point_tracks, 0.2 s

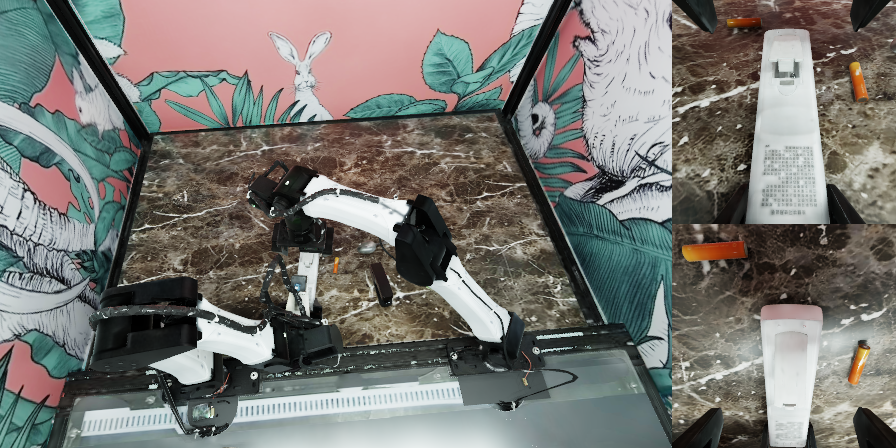R -72 64 877, 1 52 86, 100 5 -4, 86. L -75 184 875, 7 -37 92, 100 6 -5, 48. Camera 853, -2 -52 -85
0: (300.3, 225.1, 0.775)
1: (282.8, 250.3, 0.880)
2: (327.6, 252.6, 0.875)
10: (295.2, 336.0, 0.764)
11: (318.5, 303.6, 0.873)
12: (289.5, 301.6, 0.876)

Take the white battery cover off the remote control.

0: (300.3, 225.1, 0.777)
1: (283.4, 249.9, 0.883)
2: (328.0, 252.3, 0.877)
10: (295.1, 336.0, 0.764)
11: (309.2, 303.0, 0.874)
12: (298.7, 302.2, 0.875)
